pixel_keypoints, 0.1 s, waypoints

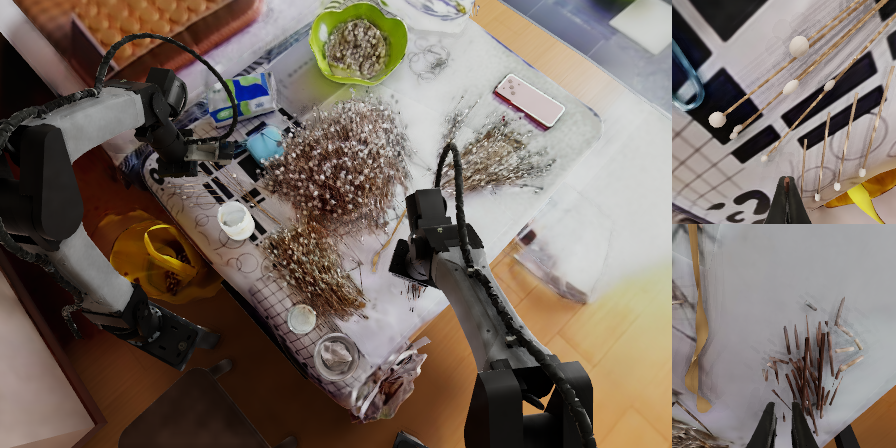R 148 93 767, -2 26 97, 94 33 -7, 13. L -313 -113 844, 5 35 93, 8 93 -35, 1. Camera 786, 0 -34 -94

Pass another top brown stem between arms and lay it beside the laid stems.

R591561502570576500583583500 L331381514354429513353421510
